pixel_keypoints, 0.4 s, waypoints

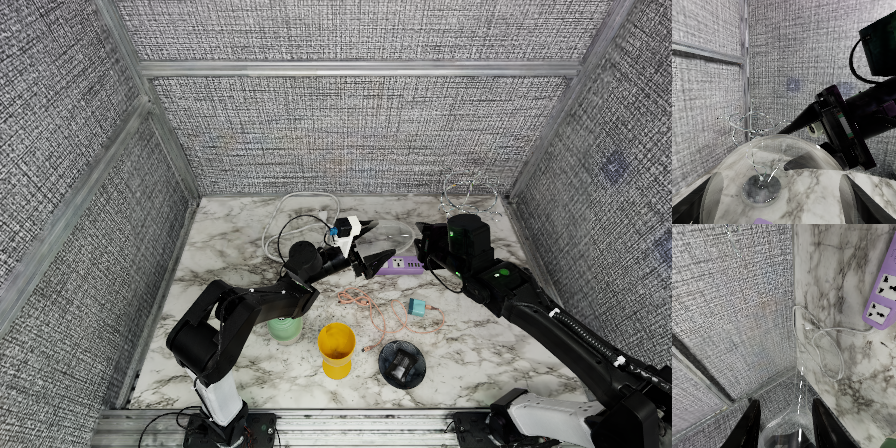R 198 22 792, -32 -35 88, -9 94 34, 38. L 103 32 759, 91 -41 4, 35 72 -61, 84. Camera 893, 0 -64 -77

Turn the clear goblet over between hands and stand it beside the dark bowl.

R631560447598509457595539455 L498556489556548494538501489
